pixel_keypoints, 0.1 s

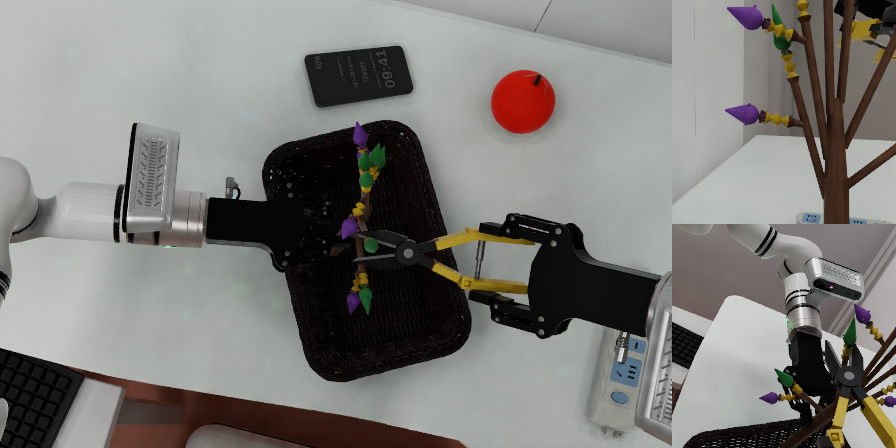R 130 33 652, -74 -20 65, 12 -98 -16, 50. L 5 7 806, 98 8 16, -4 97 -25, 15. Camera 1005, 0 -24 -97

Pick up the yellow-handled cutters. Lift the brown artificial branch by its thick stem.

R796627504648634501659519507 L387496500504524502505496497
